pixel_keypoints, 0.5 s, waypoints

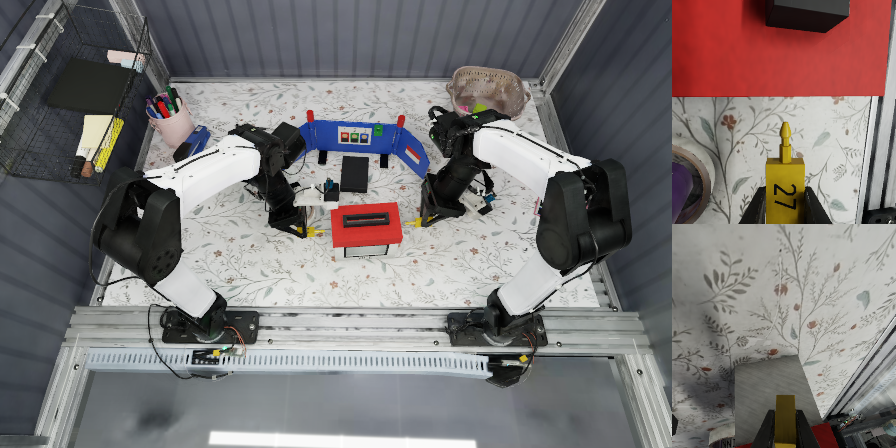R 196 -8 844, -30 66 69, 6 74 -67, 9. L -74 12 840, 35 63 69, 6 72 -69, 21. Camera 840, -1 -47 -88

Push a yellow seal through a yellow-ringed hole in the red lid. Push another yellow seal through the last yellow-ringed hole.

R616433500587489495588499502 L442447493468509504468499486
